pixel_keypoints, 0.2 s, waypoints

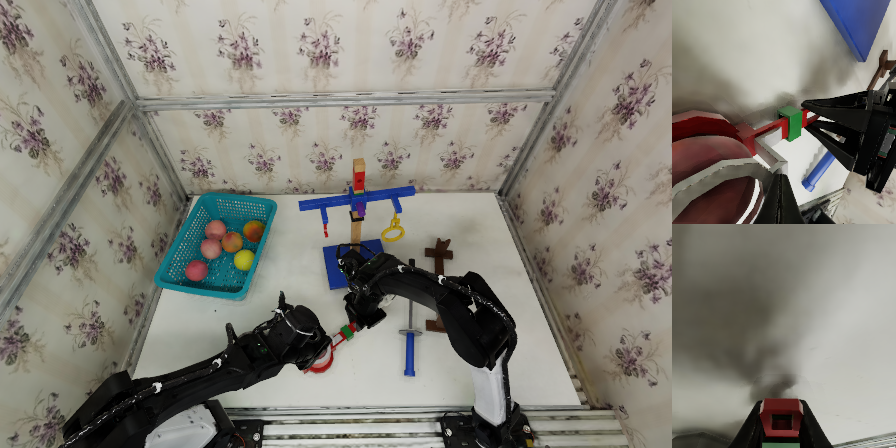R 56 271 929, -21 73 66, 61 62 -49, 24. L -22 287 850, 54 15 83, 59 -77 -24, 0. Camera 923, -1 -63 -78

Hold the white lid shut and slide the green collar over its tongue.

R532610500516642497525656502 L461687514492673515488682514
